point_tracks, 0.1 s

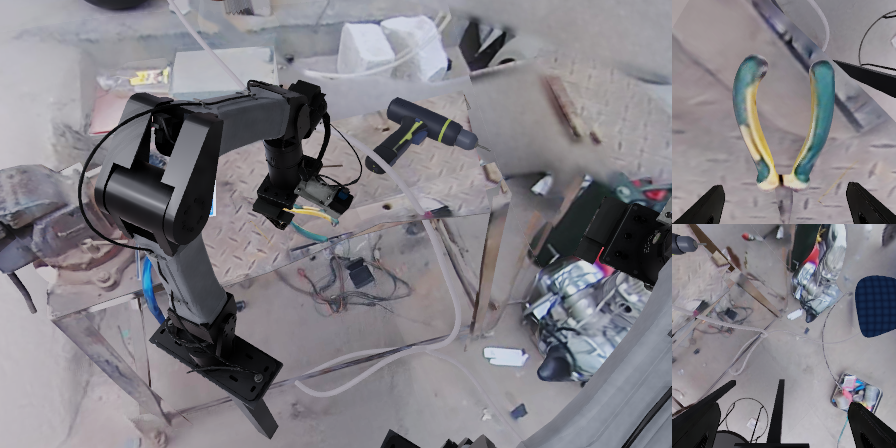R 330 40 531, 23 12 97, 85 46 -26, 92. L -81 -33 875, 0 52 85, -40 78 -48, 88. Camera 771, 0 -53 -85
0: (688.2, 254.3, 0.416)
1: (586.3, 237.1, 0.546)
2: (689.8, 285.8, 0.517)
10: (285.7, 164.0, 0.772)
11: (277.6, 229.3, 0.848)
12: (304.3, 183.5, 0.901)

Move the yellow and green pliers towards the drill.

0: (688.2, 254.3, 0.415)
1: (586.3, 237.1, 0.546)
2: (689.9, 285.7, 0.517)
10: (286.8, 173.7, 0.796)
11: (277.5, 238.2, 0.868)
12: (304.3, 194.1, 0.924)
